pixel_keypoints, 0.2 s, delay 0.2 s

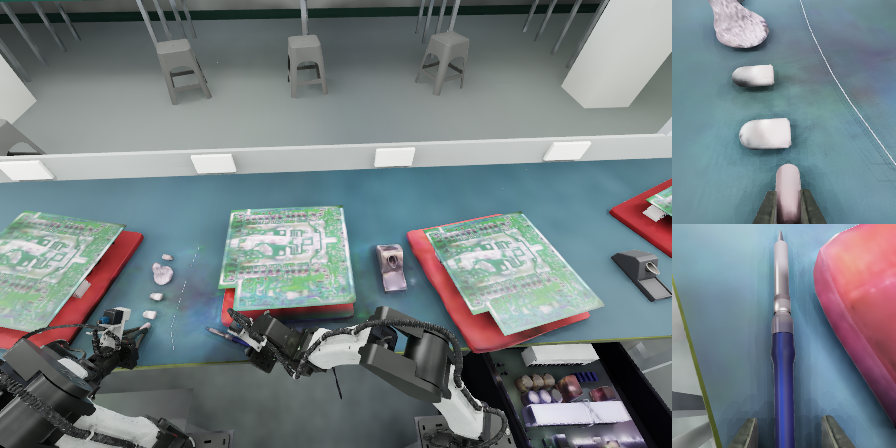R -217 313 801, -69 22 68, 36 -72 60, 33. L -513 283 813, 17 -30 94, 98 15 -13, 13. Camera 830, 0 -64 -77

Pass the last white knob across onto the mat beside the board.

R442683497409697491421663498 L267708502310660502304658500
